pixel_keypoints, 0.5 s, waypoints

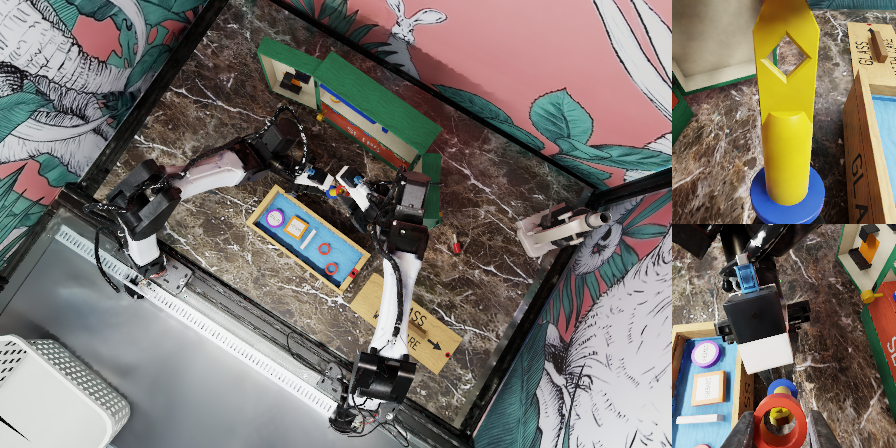R 23 -67 1038, -65 -40 65, 64 -75 18, 29. L -18 -77 1147, 81 46 37, -45 89 -11, 14. Camera 1229, 0 -12 -99

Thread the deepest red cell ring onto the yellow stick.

R548486512503464512515443510 L451415500490458501495447499
